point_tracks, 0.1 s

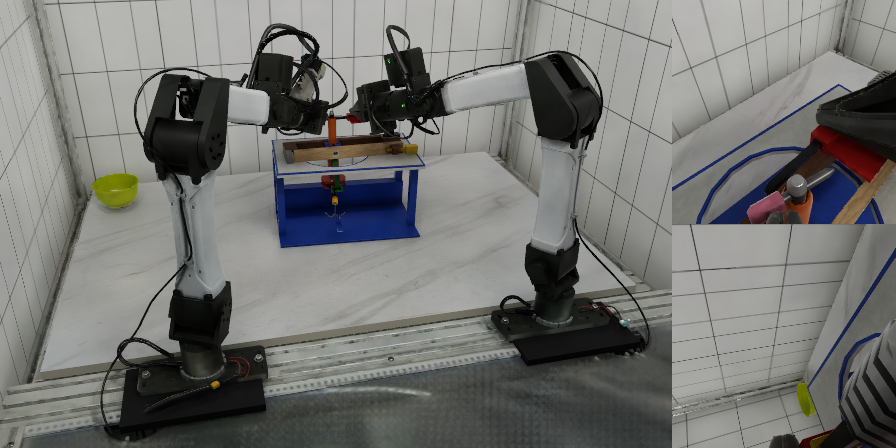R 40 -243 1297, -58 -8 81, 20 95 23, 0. L -27 -222 1255, 51 -9 85, 84 26 -48, 0. Camera 685, 0 -87 -49
0: (391.6, 105.8, 1.199)
1: (353.9, 105.6, 1.294)
2: (355.7, 114.9, 1.299)
10: (289.3, 112.7, 1.153)
11: (326.8, 117.5, 1.251)
12: (318.8, 115.9, 1.260)

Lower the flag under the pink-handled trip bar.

0: (392.1, 107.9, 1.202)
1: (354.8, 108.9, 1.297)
2: (356.7, 118.1, 1.302)
10: (287.1, 111.1, 1.160)
11: (324.6, 116.2, 1.257)
12: (316.7, 114.5, 1.267)
